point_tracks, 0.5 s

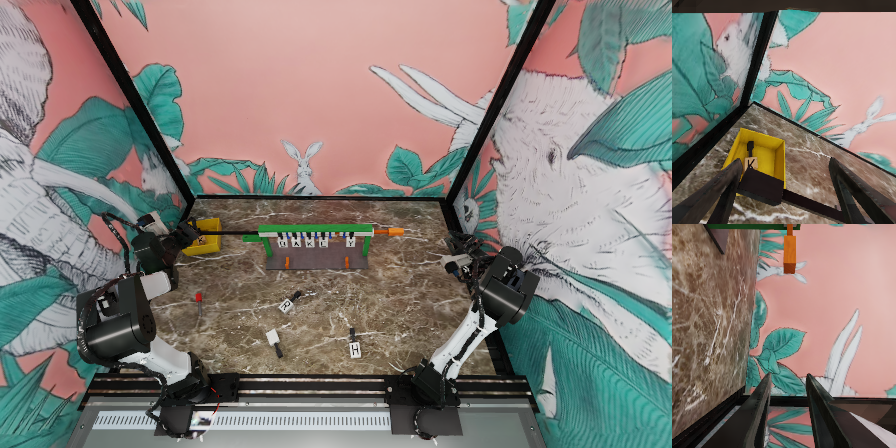R 384 44 919, -63 -60 48, 2 -64 -77, 37. L -507 7 898, -9 -64 77, 87 -42 -25, 90. Camera 897, 1 -63 -78
0: (481.8, 260.9, 0.862)
1: (447.2, 242.1, 0.942)
2: (453.0, 231.9, 0.897)
10: (168.0, 252.0, 0.805)
11: (194.5, 218.9, 0.884)
12: (169.8, 232.9, 0.911)

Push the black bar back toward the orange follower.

0: (481.9, 260.8, 0.862)
1: (447.3, 242.0, 0.942)
2: (453.1, 231.8, 0.897)
10: (177.9, 254.5, 0.812)
11: (205.9, 222.5, 0.891)
12: (182.0, 235.7, 0.923)
